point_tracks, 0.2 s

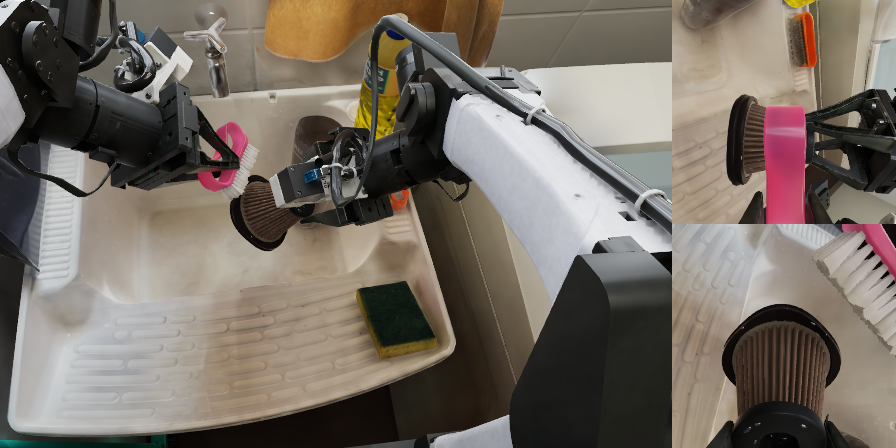R -36 -31 544, -79 24 57, -28 -96 2, 46. L -119 -61 485, 58 17 80, 80 -29 -52, 22. Camera 870, 10 -47 -88
0: (393.9, 164.6, 0.476)
1: (312.7, 224.8, 0.543)
2: (296.8, 169.9, 0.545)
10: (106.7, 125.1, 0.389)
11: (233.8, 156.9, 0.474)
12: (206.4, 171.3, 0.496)

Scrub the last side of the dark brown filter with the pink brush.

0: (394.0, 164.7, 0.476)
1: (307.6, 206.2, 0.544)
2: (302.5, 188.7, 0.545)
10: (105.0, 122.1, 0.386)
11: (224.7, 157.5, 0.478)
12: (211.3, 164.3, 0.489)
